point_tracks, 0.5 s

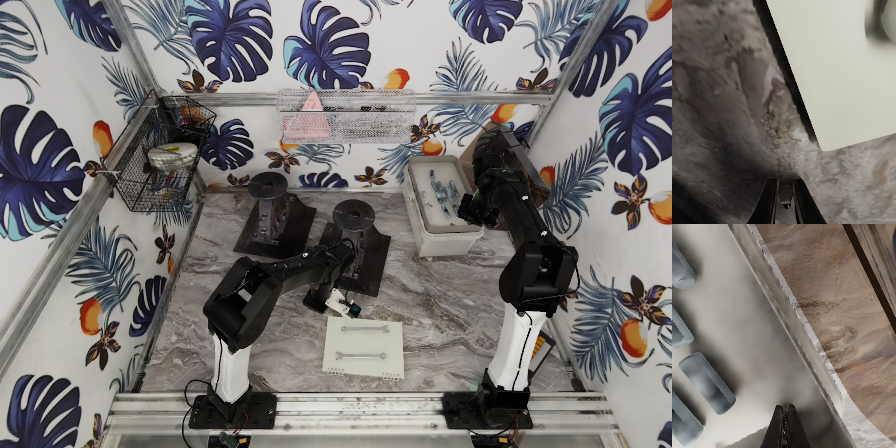R 405 -10 955, 13 37 92, 89 36 -27, 4. L -47 237 937, -9 59 80, -45 69 -56, 10. Camera 893, 1 -63 -78
0: (482.9, 203.6, 0.845)
1: (467.2, 219.3, 0.958)
2: (475.3, 222.1, 0.952)
10: (322.3, 287.0, 0.841)
11: (317.4, 308.9, 0.929)
12: (322.3, 300.4, 0.946)

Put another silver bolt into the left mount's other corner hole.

0: (480.8, 205.6, 0.777)
1: (463.7, 221.5, 0.891)
2: (471.0, 223.8, 0.887)
10: (307.9, 274.7, 0.789)
11: (317.4, 296.9, 0.881)
12: (319.2, 290.2, 0.891)
